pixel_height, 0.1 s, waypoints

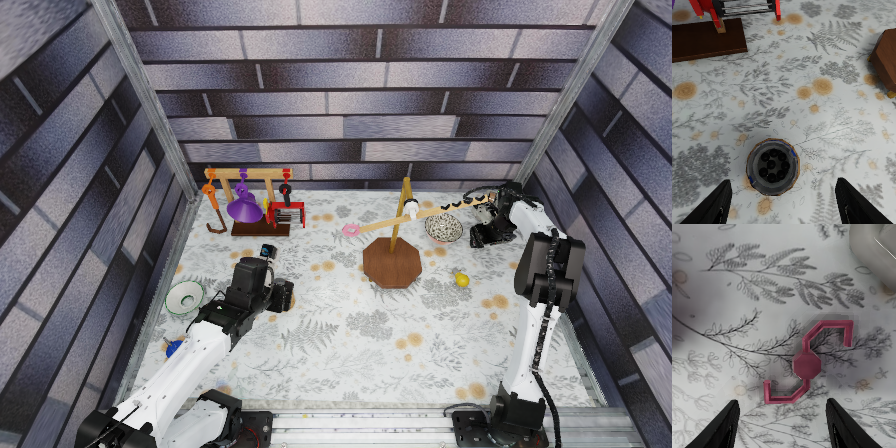R 458 869 626, -4 97 24, 98 -1 22, 63. L -149 755 415, 21 69 69, 97 -4 -25, 73. Camera 893, 0 78 63, 100 0 0

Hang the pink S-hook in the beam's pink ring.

R480244010500496502501 L277285138499500500501
